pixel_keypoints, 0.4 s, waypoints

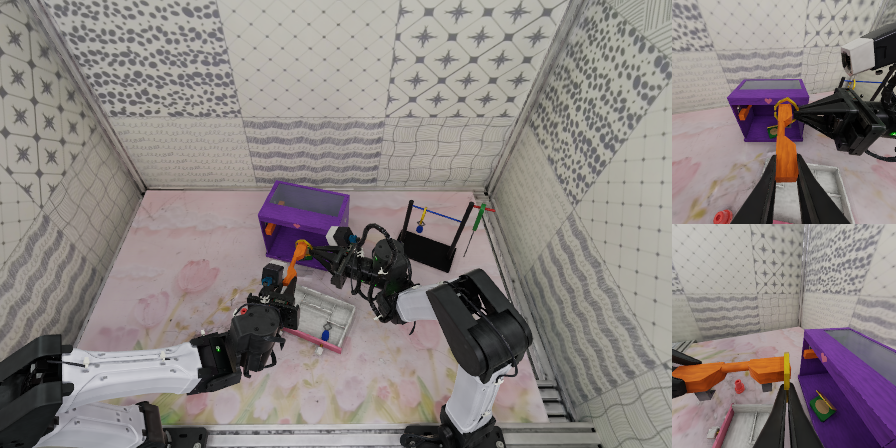R -48 65 835, -91 -30 27, 40 -72 57, 4. L -102 123 768, 25 -59 77, 97 21 -16, 21. Camera 884, 1 -63 -78

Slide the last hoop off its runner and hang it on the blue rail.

R529566503481538514486530509 L430655500456588502448586498
